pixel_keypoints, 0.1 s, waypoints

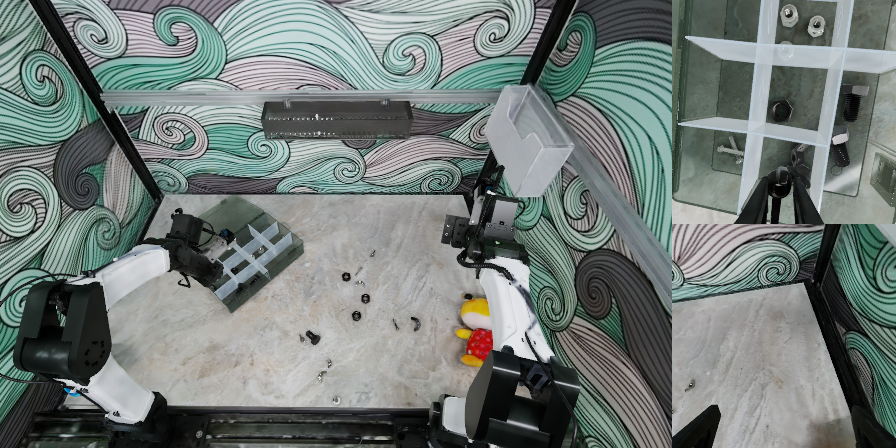R 325 12 799, 16 -17 97, 98 15 -14, 92. L -331 134 917, 14 32 94, 81 50 -29, 18. Camera 866, -1 -64 -76

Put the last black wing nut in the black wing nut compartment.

R647524499610502499657513499 L355555499382569504377563498
